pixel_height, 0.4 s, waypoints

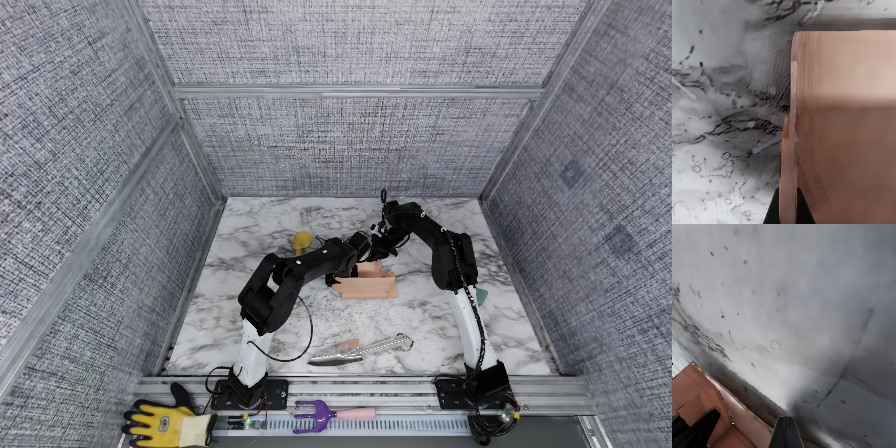R 122 866 546, -59 77 -24, 79 61 0, 0. L 15 856 447, -1 98 18, 100 1 0, 5. Camera 881, 0 77 64, 100 0 0

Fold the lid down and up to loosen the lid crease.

R370261031500499499500 L341283025500500500495
